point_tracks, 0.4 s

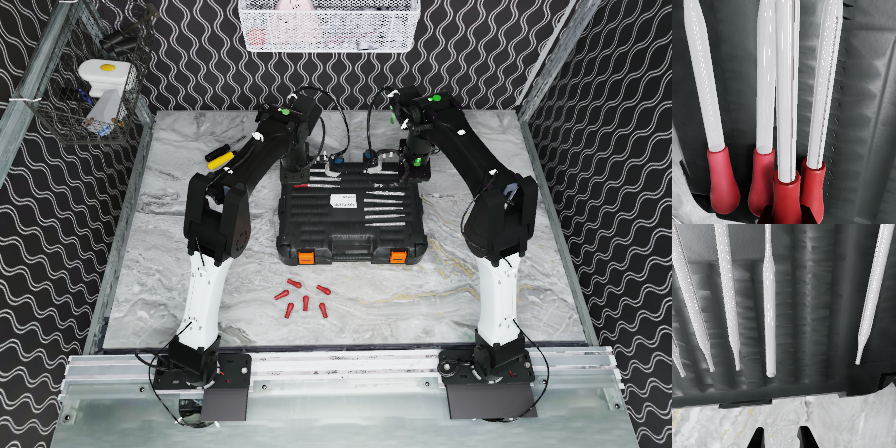R 173 -108 976, -1 42 91, 4 -91 42, 17. L -95 -116 1020, 0 32 95, 0 95 -32, 10. Camera 944, 2 -48 -88
0: (417.9, 149.4, 0.867)
1: (408.7, 185.5, 0.968)
2: (408.2, 172.2, 0.983)
10: (293.1, 154.7, 0.906)
11: (297.7, 183.2, 1.015)
12: (298.0, 172.1, 1.025)

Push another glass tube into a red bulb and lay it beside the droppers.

0: (417.9, 150.1, 0.868)
1: (408.7, 186.3, 0.969)
2: (408.2, 173.3, 0.985)
10: (292.7, 162.5, 0.908)
11: (295.8, 193.7, 1.011)
12: (296.2, 186.8, 1.020)
